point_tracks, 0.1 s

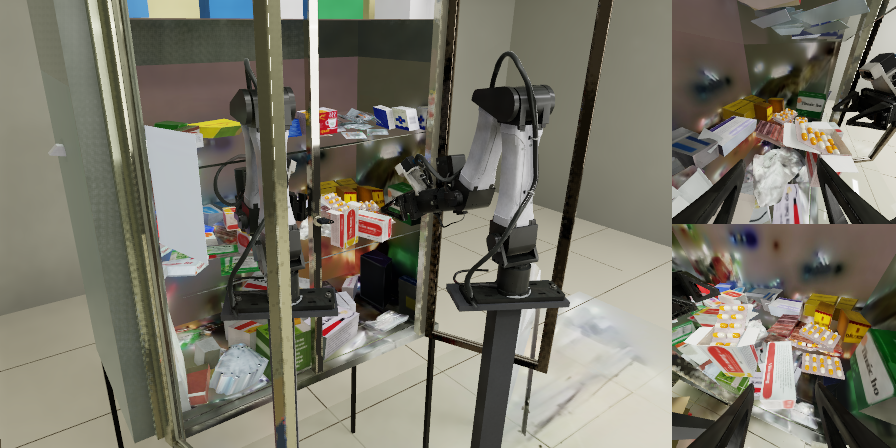R 142 -46 1309, -77 8 64, 60 -27 75, 61. L -82 -64 1269, 62 -22 75, 78 21 -59, 70. Camera 525, 0 -93 -36
0: (433.9, 201.1, 1.232)
1: (383.6, 210.0, 1.278)
2: (400.0, 202.2, 1.339)
10: (267.4, 208.0, 1.179)
11: (316.5, 201.6, 1.243)
12: (289.3, 194.9, 1.296)

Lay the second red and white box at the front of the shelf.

0: (438.8, 203.4, 1.223)
1: (387.7, 212.8, 1.267)
2: (403.9, 204.5, 1.330)
10: (267.5, 208.0, 1.179)
11: (316.6, 201.6, 1.243)
12: (289.4, 194.9, 1.295)
